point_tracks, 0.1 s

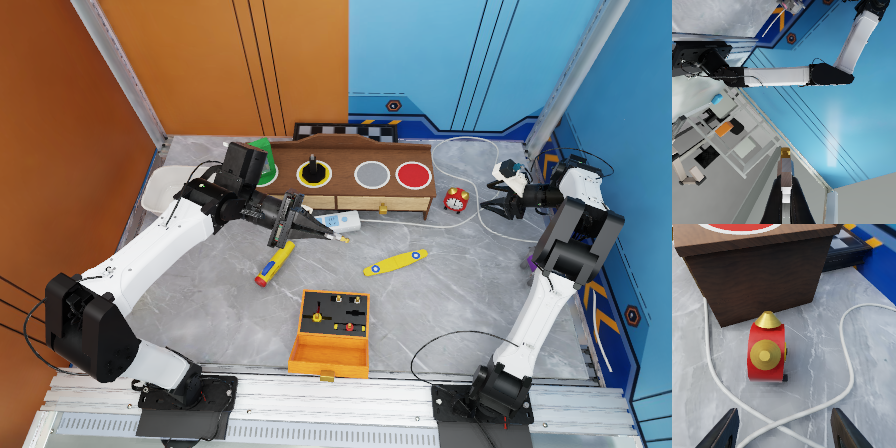R 395 -74 1020, -73 -6 68, 44 -80 41, 61. L -18 16 703, 94 35 3, 35 -91 -20, 6. Camera 905, -2 -54 -84
0: (538.6, 196.0, 0.938)
1: (484.0, 208.0, 1.003)
2: (492.8, 183.6, 1.036)
10: (262.7, 209.5, 0.699)
11: (328.6, 226.3, 0.701)
12: (323.5, 239.7, 0.706)

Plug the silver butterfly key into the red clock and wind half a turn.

0: (534.2, 201.5, 0.950)
1: (479.8, 212.9, 1.006)
2: (488.0, 190.1, 1.046)
10: (262.7, 209.4, 0.699)
11: (328.0, 227.8, 0.701)
12: (324.1, 238.0, 0.705)
